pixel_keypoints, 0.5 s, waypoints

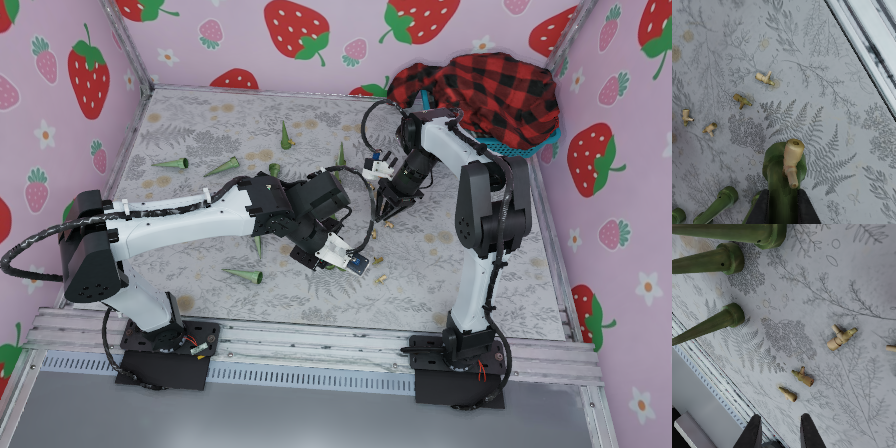R 106 -19 900, -45 71 55, 70 -11 71, 22. L -1 66 791, 42 43 80, -53 83 -17, 16. Camera 876, 2 -49 -87

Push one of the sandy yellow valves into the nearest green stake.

R572434515550492550563478543 L479548574482589574485577577
